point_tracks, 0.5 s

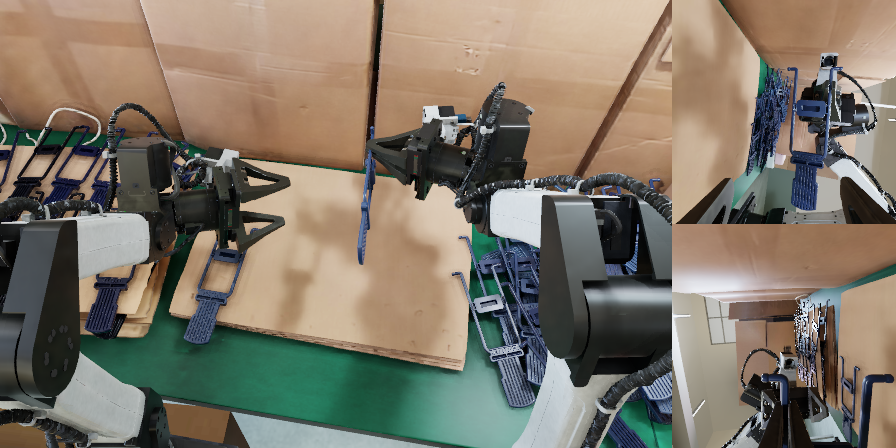R 56 -111 747, -89 -28 35, 9 65 75, 4. L -81 -30 729, 94 -11 32, 17 -67 -72, 74. Camera 728, 0 -60 -80
0: (455.7, 167.2, 0.705)
1: (374.5, 140.7, 0.738)
2: (375.1, 153.6, 0.756)
10: (191.1, 211.7, 0.690)
11: (281.6, 177.9, 0.695)
12: (275.8, 225.1, 0.763)

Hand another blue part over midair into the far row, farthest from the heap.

0: (444.7, 166.4, 0.706)
1: (364.8, 135.0, 0.731)
2: (364.2, 145.4, 0.746)
10: (210.8, 209.3, 0.691)
11: (296.5, 168.7, 0.673)
12: (300.4, 213.7, 0.746)
